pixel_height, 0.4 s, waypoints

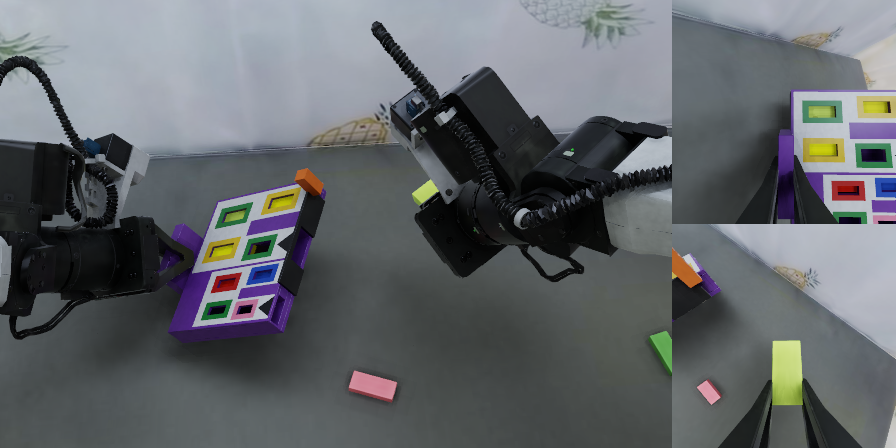R 109 672 488, -16 82 54, 79 -23 57, 28. L -155 750 492, 62 66 44, 78 -58 -23, 12. Camera 808, 0 81 58, 100 0 0

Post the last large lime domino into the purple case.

R385237167494454491472 L177259058500500500488
